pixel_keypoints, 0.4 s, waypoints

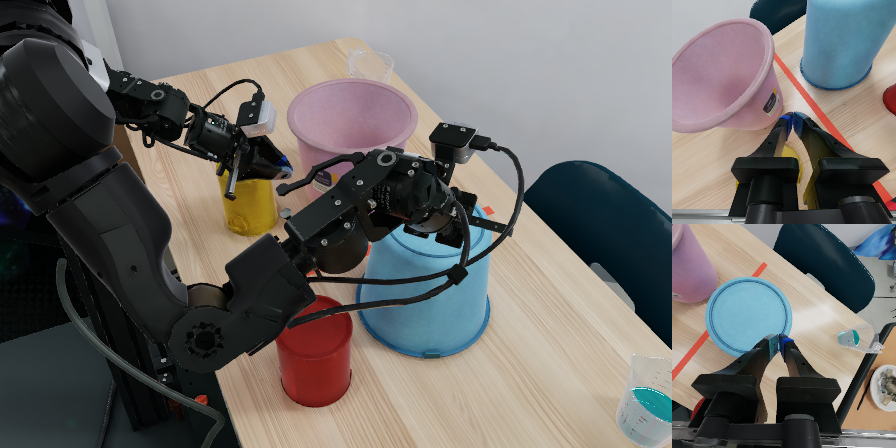R 146 2 745, 46 20 87, 83 26 -50, 0. L -71 -77 930, 82 36 44, -9 85 -53, 0. Camera 746, 0 -71 -70

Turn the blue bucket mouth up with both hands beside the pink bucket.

R631536503635566508649581510 L431412485497473492495462497
